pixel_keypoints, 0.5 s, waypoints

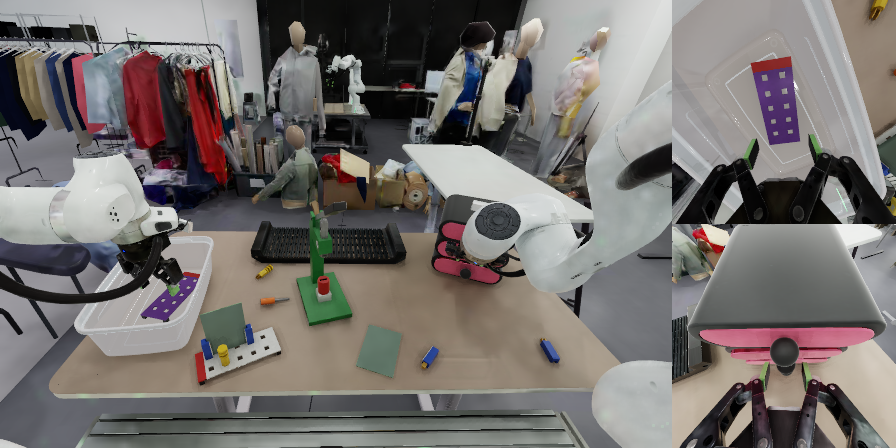R 374 99 844, 27 30 92, 92 21 -34, 52. L -428 159 737, 1 83 56, 97 14 -22, 83. Camera 589, 2 -86 -50

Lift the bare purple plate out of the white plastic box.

R640539500621549498645556502 L309543512343605512309595505
